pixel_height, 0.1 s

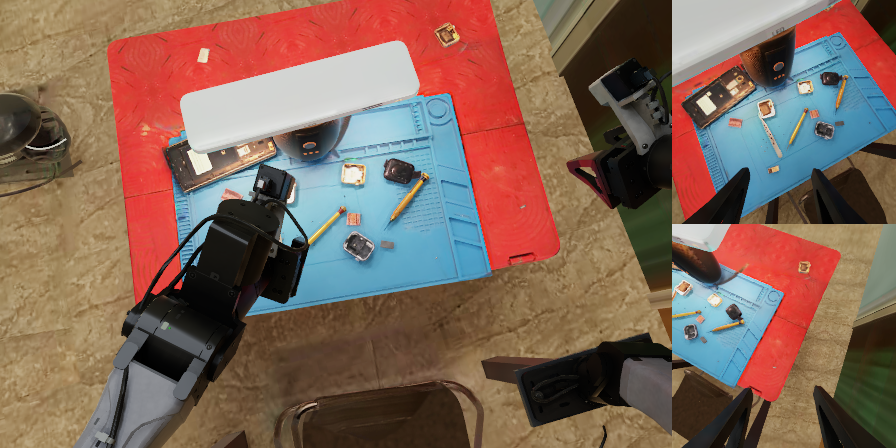R 317 626 234, -35 83 43, 80 3 60, 61. L -76 664 136, 21 82 54, 95 -3 -32, 61. Camera 817, 0 97 22, 100 0 0

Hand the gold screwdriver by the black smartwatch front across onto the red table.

R581153179510484504487 L329217129510513495490
